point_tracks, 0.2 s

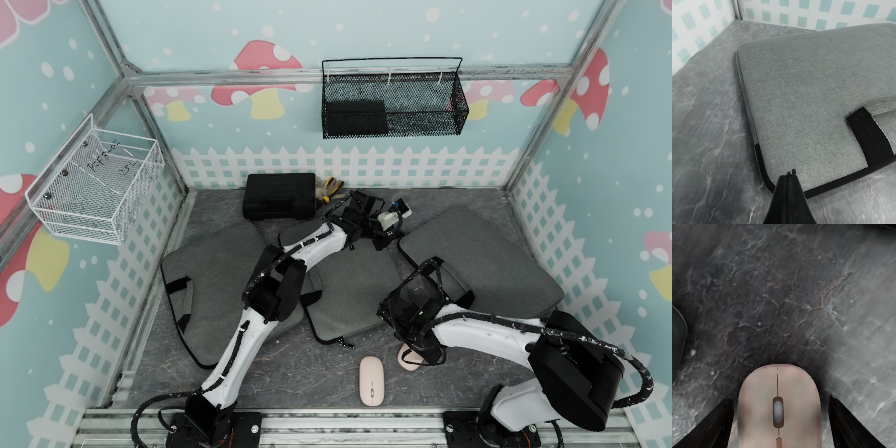R 214 295 872, 21 39 90, 76 51 -39, 64. L 187 30 1013, 83 14 53, 27 74 -62, 0. Camera 886, 0 -63 -78
0: (421.5, 336.3, 0.764)
1: (406.6, 330.1, 0.888)
2: (435.3, 351.7, 0.855)
10: (367.7, 228.5, 0.949)
11: (401.1, 236.7, 1.007)
12: (398.5, 231.5, 1.019)

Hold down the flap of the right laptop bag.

0: (422.1, 338.3, 0.769)
1: (407.7, 332.3, 0.893)
2: (436.5, 353.5, 0.859)
10: (367.7, 228.5, 0.949)
11: (401.1, 236.7, 1.007)
12: (398.5, 231.6, 1.019)
